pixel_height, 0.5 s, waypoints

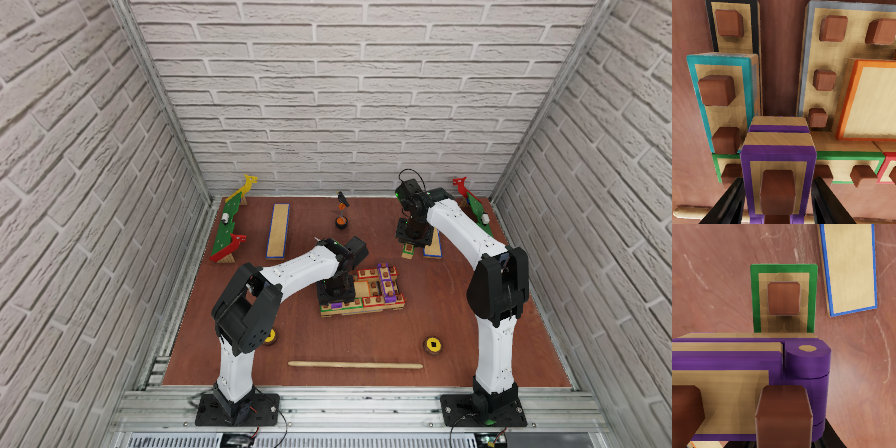R 233 767 549, 6 98 21, 96 1 -29, 31. L 4 831 385, 1 100 0, 99 -1 12, 45. Camera 903, 0 78 63, 100 0 0

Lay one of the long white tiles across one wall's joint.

R374236180502394497469 L314284129499496500502
